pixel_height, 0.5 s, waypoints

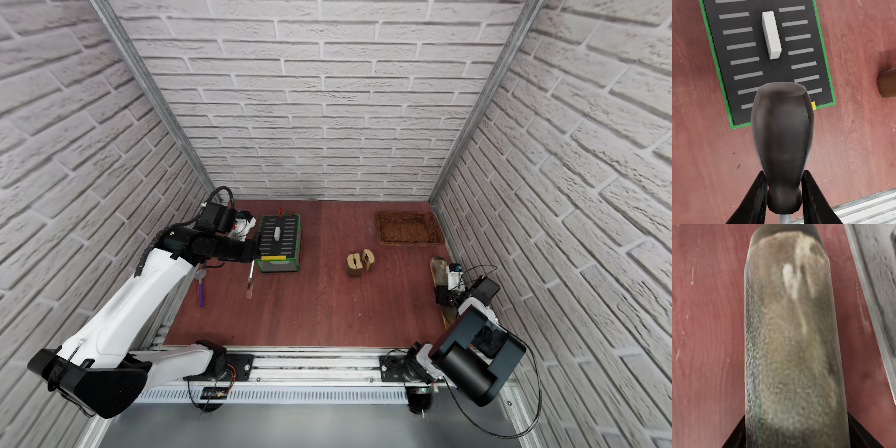R 431 775 294, 11 80 59, 99 -6 -10, 61. L -257 576 339, 23 89 41, 97 -17 -18, 26. Camera 810, 1 78 62, 100 -1 0

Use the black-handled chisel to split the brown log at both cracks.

R441289035506494507459 L233268183467481515474
